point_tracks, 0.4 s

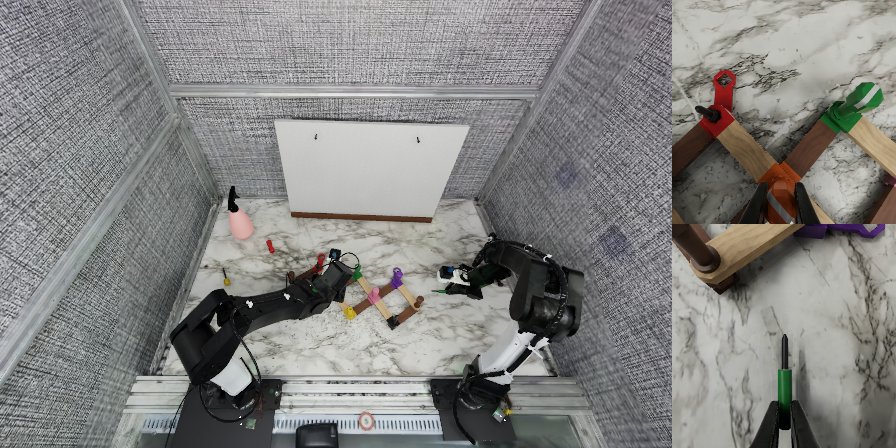R 376 219 919, -51 51 70, 8 -78 62, 9. L -9 185 893, 16 -2 99, 97 19 -15, 19. Camera 886, 0 -64 -77
0: (481.6, 276.8, 0.836)
1: (450.6, 294.5, 0.911)
2: (449.1, 286.4, 0.928)
10: (325.8, 291.4, 0.775)
11: (339.1, 283.0, 0.890)
12: (327.3, 280.2, 0.896)

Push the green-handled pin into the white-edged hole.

0: (465.5, 251.6, 0.844)
1: (437.2, 273.0, 0.914)
2: (435.3, 267.7, 0.927)
10: (325.8, 291.5, 0.775)
11: (337.7, 282.6, 0.891)
12: (328.7, 280.6, 0.895)
